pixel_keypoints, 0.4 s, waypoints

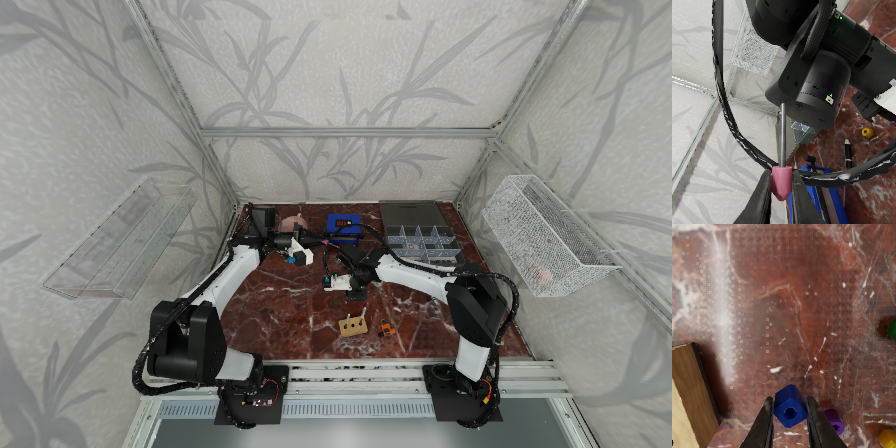R 45 249 762, -27 61 74, -1 -77 63, 21. L -42 54 660, 97 3 24, -12 92 37, 13. Camera 798, -1 -63 -77

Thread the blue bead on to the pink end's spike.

R564569395531581402531572384 L447525500486530496487522504
